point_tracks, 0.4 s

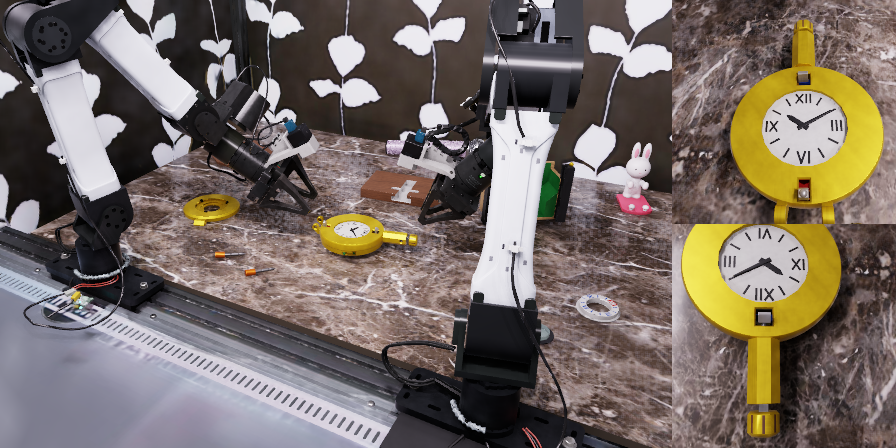R 151 -18 975, -58 55 60, 29 -55 78, 28. L -51 -41 1022, 81 56 17, -22 56 -80, 47. Camera 527, -1 -88 -48
0: (481.4, 169.0, 0.903)
1: (425.4, 221.0, 0.956)
2: (430.4, 205.2, 0.994)
10: (248.4, 159.7, 1.001)
11: (301.2, 210.8, 0.995)
12: (311.6, 190.1, 1.048)

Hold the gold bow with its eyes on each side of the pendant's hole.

0: (482.2, 174.4, 0.903)
1: (425.9, 226.1, 0.955)
2: (431.0, 211.2, 0.992)
10: (245.7, 163.5, 1.003)
11: (298.1, 215.0, 0.996)
12: (308.5, 194.3, 1.051)
